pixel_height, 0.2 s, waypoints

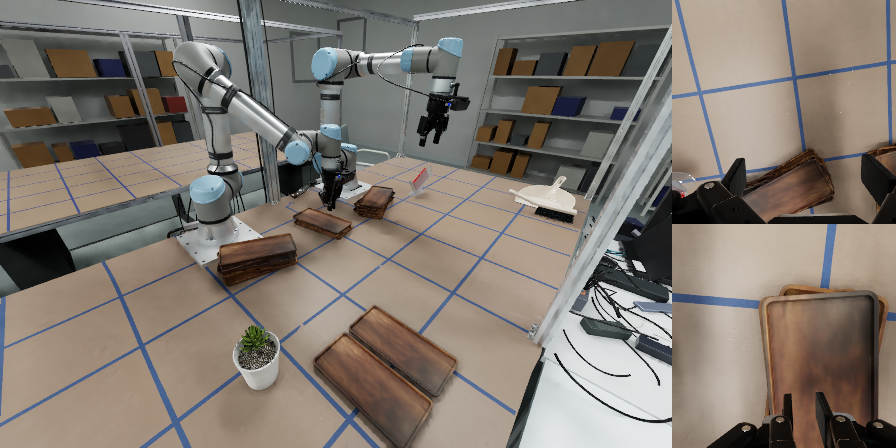R -20 497 1013, 0 100 0, -61 0 -79, 22. L 343 238 1003, -7 100 1, -77 -5 -63, 87. Camera 592, 0 50 87, 100 0 0

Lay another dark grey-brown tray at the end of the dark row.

R328206095500500499501 L429145354
